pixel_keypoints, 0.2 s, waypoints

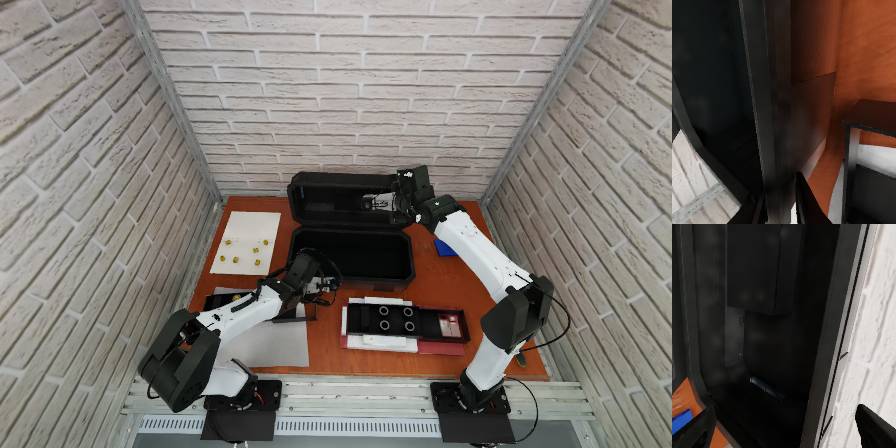R 173 -87 838, -12 -27 96, -9 -96 -28, 92. L -105 169 893, 2 -4 100, -5 100 4, 20. Camera 895, 1 -63 -78

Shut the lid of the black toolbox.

R570464514557483513555424512 L461593500467584500468575500
